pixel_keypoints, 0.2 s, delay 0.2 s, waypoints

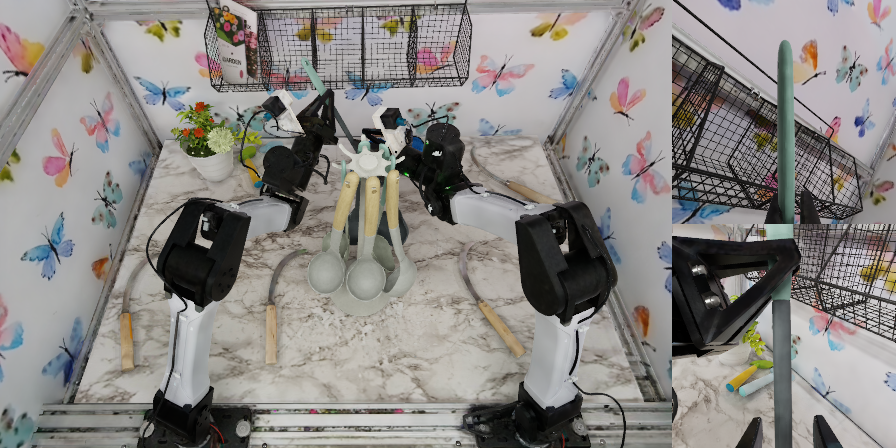R 56 -178 834, -78 -48 40, 61 -72 33, 29. L -21 -255 797, 35 -94 6, 63 19 -76, 7. Camera 835, -2 -56 -83

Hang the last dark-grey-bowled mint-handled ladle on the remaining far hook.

R600412411536386410553357414 L466396485492312489486312482
